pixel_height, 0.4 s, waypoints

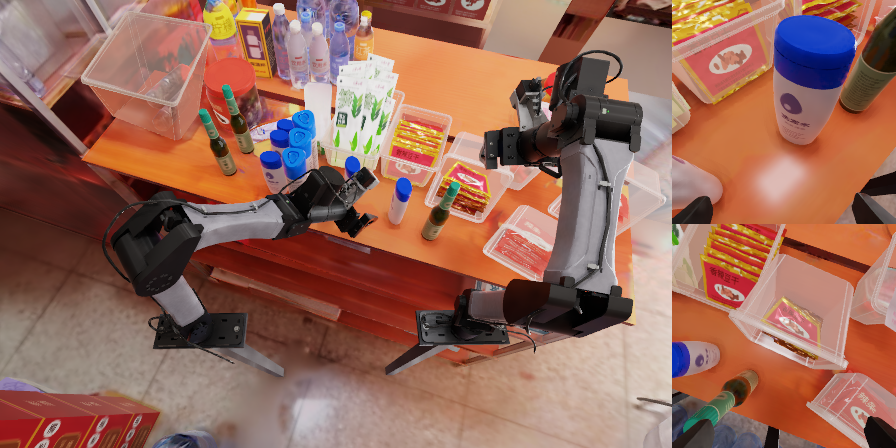R 336 553 436, -2 87 49, 100 0 4, 92. L 66 740 429, 71 57 40, 50 -1 -87, 86. Camera 859, 0 89 45, 100 0 0

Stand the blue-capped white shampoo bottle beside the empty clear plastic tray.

L375201130504507493499
